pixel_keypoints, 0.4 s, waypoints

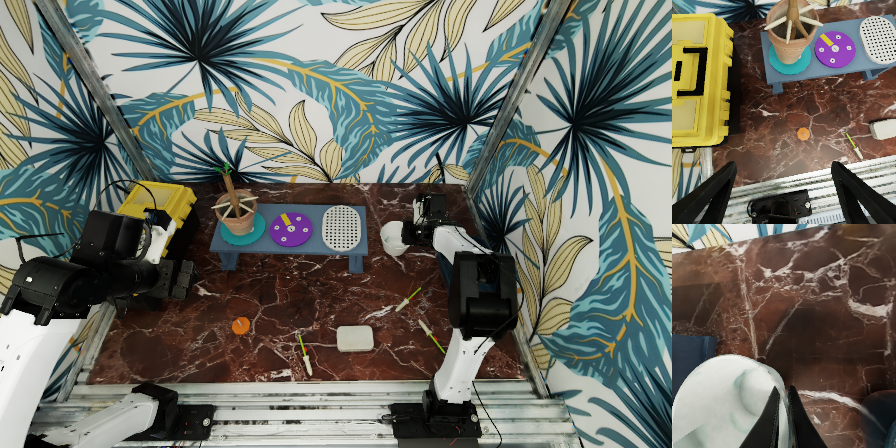R 227 32 1007, -13 4 99, 99 11 13, 10. L -327 96 653, 8 8 99, 99 14 -9, 91. Camera 882, 2 -62 -78

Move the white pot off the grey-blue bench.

R588521516569519515575520514 L295579500364578500312565500
